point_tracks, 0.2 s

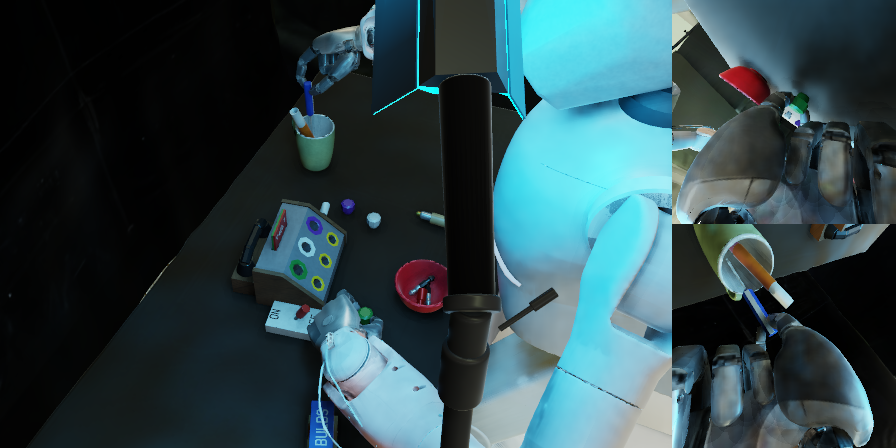R -55 -274 1352, -49 80 35, 52 59 -62, 14, tips -38 -90 194, -35 -109 193, -20 -80 96, 0 -81 91, 19 -87 80. L 51 160 1168, 40 15 90, -78 -46 43, 24, tips -41 84 196, -40 118 197, -19 77 100, 2 78 95, 21 84 84. Camera 984, 0 -68 -73
0: (337.8, 35.7, 1.310)
1: (304.6, 84.9, 1.363)
2: (312.8, 92.7, 1.342)
3: (-0.038, -0.090, 0.194)
4: (-0.035, -0.109, 0.193)
5: (-0.020, -0.080, 0.096)
6: (0.000, -0.081, 0.091)
7: (0.019, -0.087, 0.080)
10: (337.6, 313.4, 1.060)
11: (355.2, 309.1, 1.177)
12: (375.2, 322.0, 1.159)
13: (-0.041, 0.084, 0.196)
14: (-0.040, 0.118, 0.197)
15: (-0.019, 0.077, 0.100)
16: (0.002, 0.078, 0.095)
17: (0.021, 0.084, 0.084)

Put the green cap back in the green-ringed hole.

0: (338.4, 47.9, 1.328)
1: (307.3, 97.7, 1.376)
2: (312.2, 102.3, 1.364)
3: (-0.038, -0.089, 0.194)
10: (337.5, 313.5, 1.060)
11: (358.1, 311.1, 1.175)
12: (372.0, 320.1, 1.162)
